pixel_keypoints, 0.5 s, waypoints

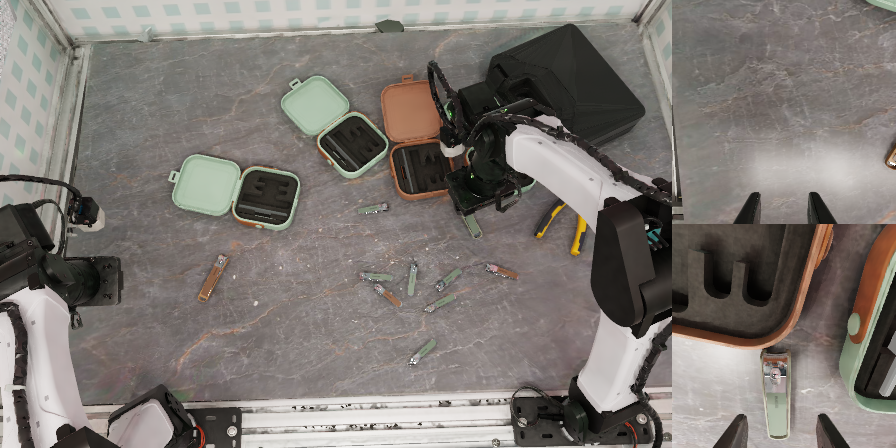R 226 -34 915, 2 37 93, 92 -37 13, 40. L -342 81 813, -1 5 100, 100 -3 1, 29. Camera 880, -2 -37 -93

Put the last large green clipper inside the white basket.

R648433522617489519645472519 L234589500287580500258582500
